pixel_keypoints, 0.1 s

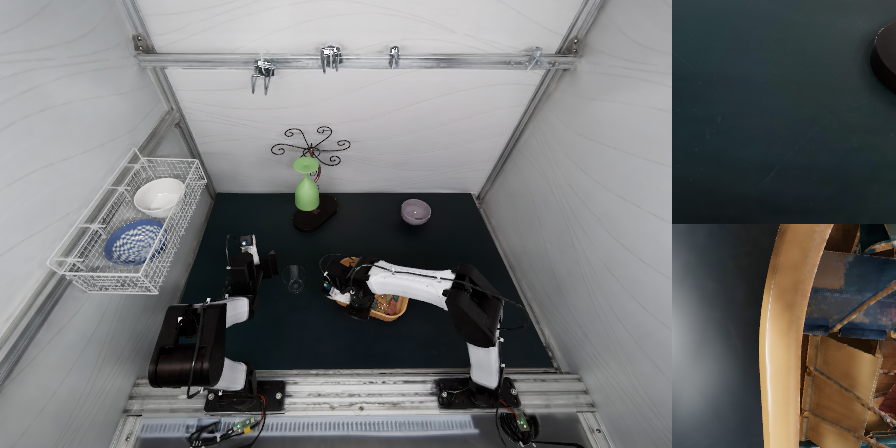R 76 257 862, 8 53 84, 36 -81 47, 5. L -253 105 924, -6 -42 90, 99 -11 1, 88. Camera 880, 1 -64 -77

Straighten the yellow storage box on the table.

R526587499524606508525599503 L416580500
